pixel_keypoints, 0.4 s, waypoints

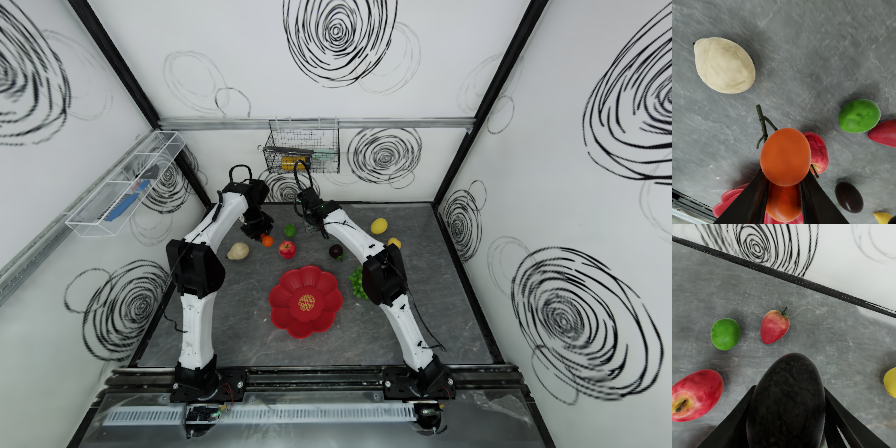R -74 -6 874, -12 7 99, 94 -30 14, 60. L -279 51 841, -1 59 80, 62 -63 47, 26. Camera 799, 0 -64 -77

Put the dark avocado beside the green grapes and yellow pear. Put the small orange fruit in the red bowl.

R483494504477500506486495500 L419490496429516490425522504
